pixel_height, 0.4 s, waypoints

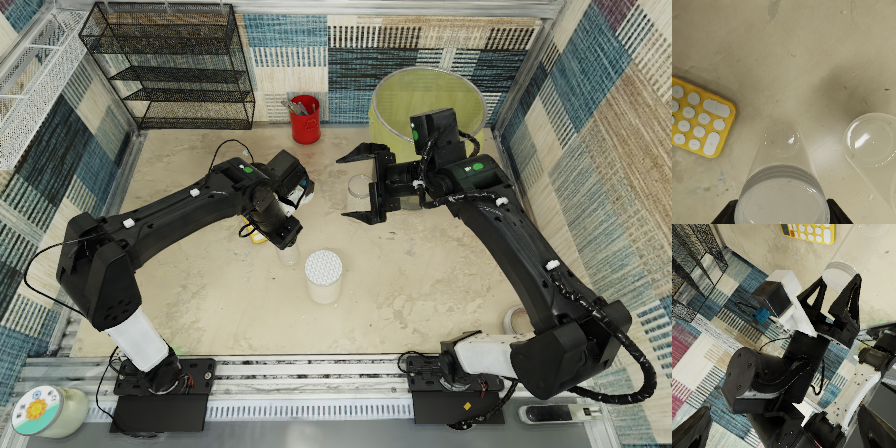R 23 532 401, -85 48 21, 11 56 -82, 93. L -115 710 404, 11 98 16, 75 2 -66, 55. Camera 842, 1 85 52, 100 -1 0

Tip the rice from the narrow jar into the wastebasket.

R346188310500500500501 L280238126496500502460
